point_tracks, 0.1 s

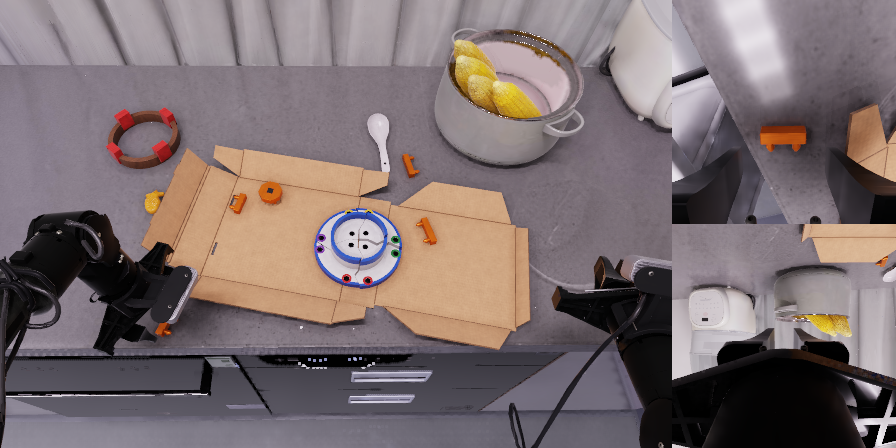R 336 56 564, 17 -56 81, -98 -17 9, 17. L -266 137 697, 12 55 83, 32 -81 49, 61. Camera 711, 0 -52 -85
0: (650.3, 346.5, 0.467)
1: (628.7, 272.9, 0.563)
2: (596.7, 267.5, 0.566)
10: (118.0, 279.5, 0.598)
11: (172.1, 291.7, 0.717)
12: (144.8, 340.7, 0.677)

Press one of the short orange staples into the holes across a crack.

0: (650.2, 346.7, 0.467)
1: (628.3, 272.8, 0.563)
2: (597.1, 267.6, 0.566)
10: (120.4, 281.6, 0.605)
11: (173.7, 293.0, 0.724)
12: (146.7, 342.2, 0.684)
